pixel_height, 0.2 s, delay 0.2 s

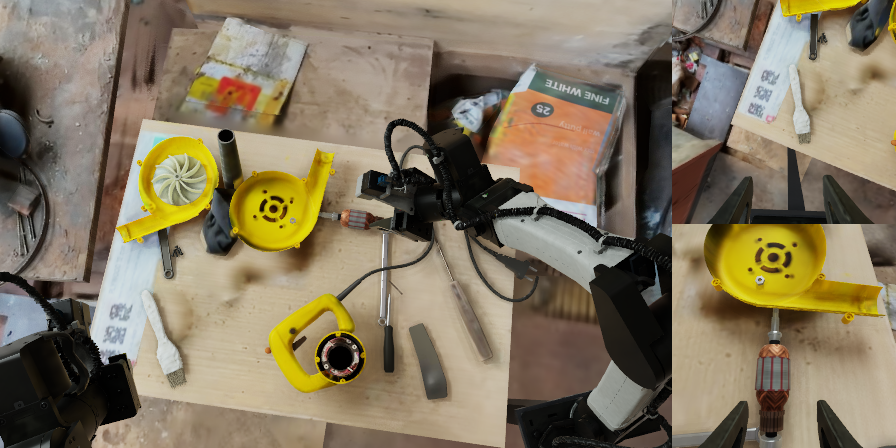R 69 909 278, -71 69 10, 14 1 99, 49. L -289 756 19, -12 92 37, 97 2 25, 51. Camera 962, 0 96 27, 100 0 0

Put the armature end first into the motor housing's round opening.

R372208056502498504499 L105374222506503499501
